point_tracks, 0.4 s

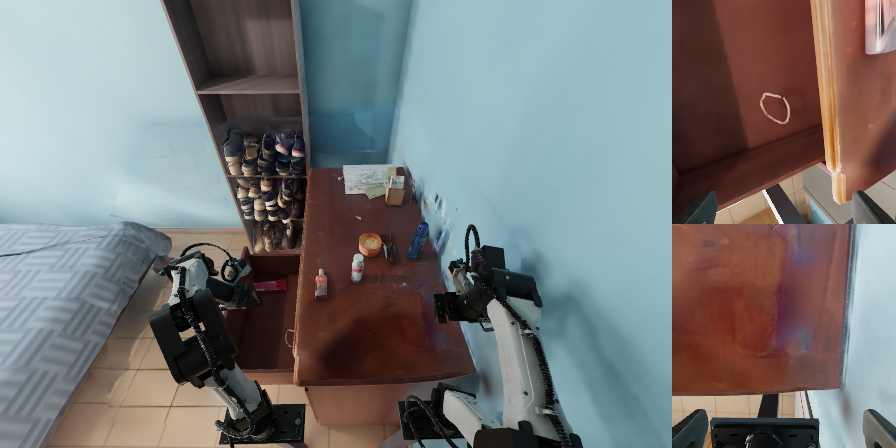R 308 232 665, 0 50 87, 100 -1 1, 92. L -267 244 784, 48 50 72, 88 -22 -42, 80. Camera 839, 0 -70 -72
0: (476.5, 302.6, 0.561)
1: (432.9, 313.6, 0.664)
2: (475.9, 312.8, 0.665)
10: (217.4, 291.4, 0.697)
11: (261.4, 302.1, 0.763)
12: (237.4, 305.0, 0.805)

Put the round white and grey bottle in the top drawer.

0: (476.3, 302.7, 0.561)
1: (432.8, 313.6, 0.664)
2: (475.8, 312.8, 0.666)
10: (235.8, 278.9, 0.691)
11: (275.7, 289.7, 0.771)
12: (248.8, 290.1, 0.806)
